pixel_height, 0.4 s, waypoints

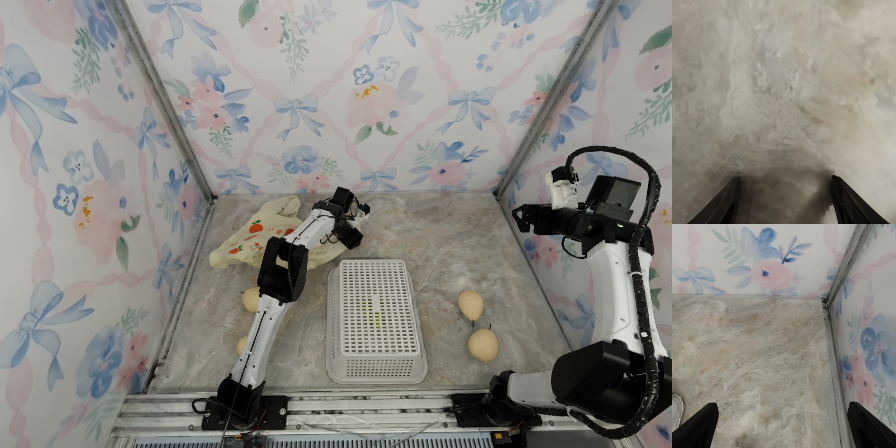R 490 558 494, -1 61 79, 100 -1 3, 91. L 47 851 639, 34 89 29, 65 0 -76, 65. Camera 865, -1 77 64, 100 1 0

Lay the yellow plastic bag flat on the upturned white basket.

R536213307500500500501 L349235054497500502480
